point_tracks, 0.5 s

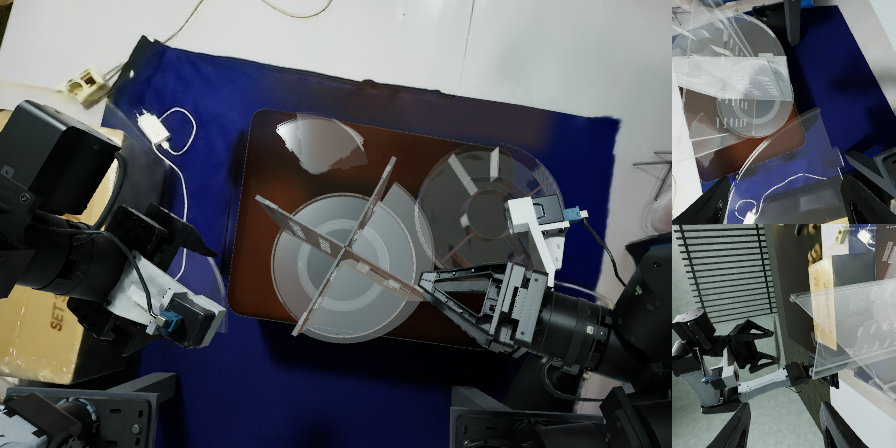R 94 61 468, -91 -26 32, 23 33 92, 51. L -150 64 495, 48 29 83, -45 89 -5, 80. Camera 835, 0 -16 -99
0: (569.7, 330.1, 0.429)
1: (432.9, 280.1, 0.435)
2: (436.6, 295.8, 0.500)
10: (76.2, 260.4, 0.396)
11: (162.2, 333.3, 0.492)
12: (209.2, 243.6, 0.498)

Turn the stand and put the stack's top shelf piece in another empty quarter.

0: (530.5, 330.6, 0.433)
1: (389.1, 309.2, 0.435)
2: (400.5, 315.9, 0.500)
10: (136.3, 297.8, 0.375)
11: (217.7, 363.3, 0.471)
12: (261.8, 274.0, 0.475)
